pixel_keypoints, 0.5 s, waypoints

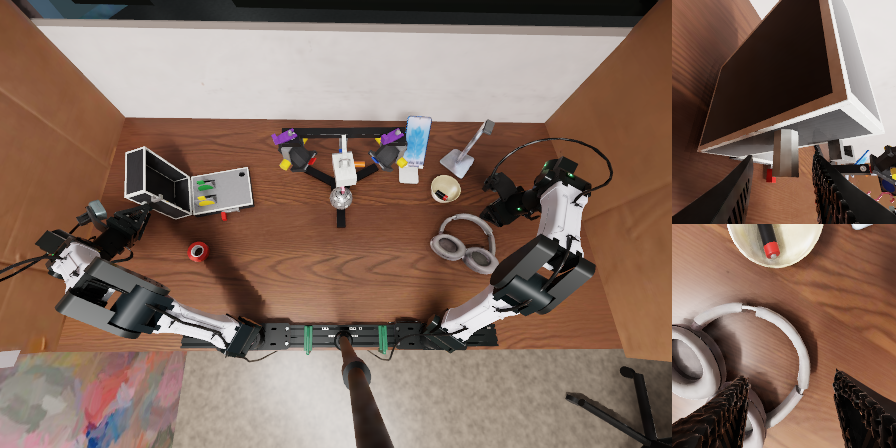R 455 -40 847, -18 12 98, 82 -53 21, 53. L -522 -33 791, 34 -71 62, 55 -39 -74, 38. Camera 902, 2 -33 -94

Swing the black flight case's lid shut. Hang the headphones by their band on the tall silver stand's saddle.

R692490568651508559670488559 L275531500311476504310488496
